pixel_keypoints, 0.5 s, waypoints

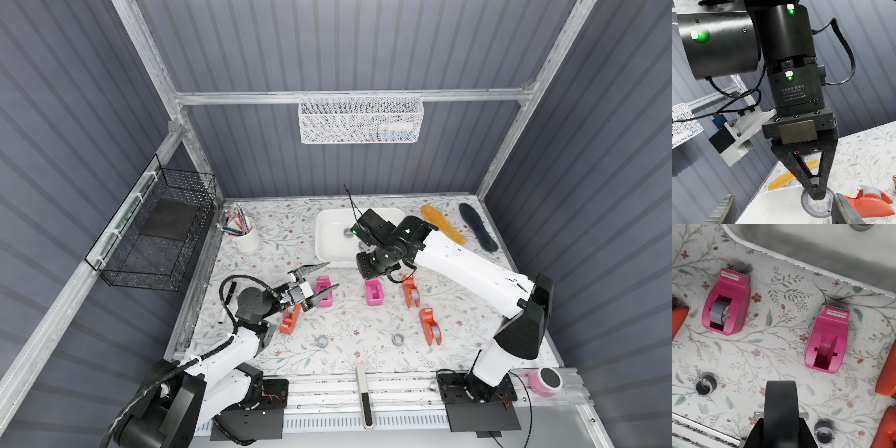R 89 128 755, -20 41 89, 94 -19 30, 18. L -16 128 680, 91 -41 2, 41 91 -7, 55. Camera 886, -1 -63 -77

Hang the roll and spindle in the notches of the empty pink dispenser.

R561554671541586628547586620 L450607502501600502486554503
